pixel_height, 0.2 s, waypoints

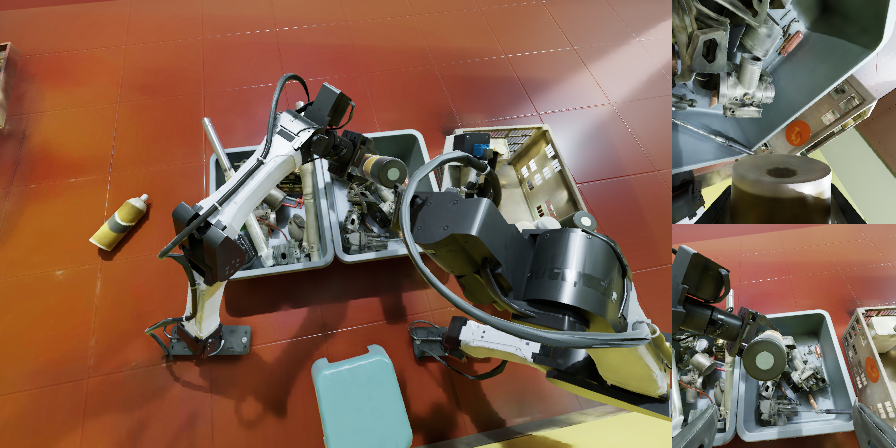R 147 388 210, -7 53 85, 100 6 5, 87. L 91 592 383, 73 68 8, 38 -50 78, 57. Camera 818, 2 93 37, 100 -2 0

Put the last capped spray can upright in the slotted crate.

R402197410496485491501 L372159252504500494459
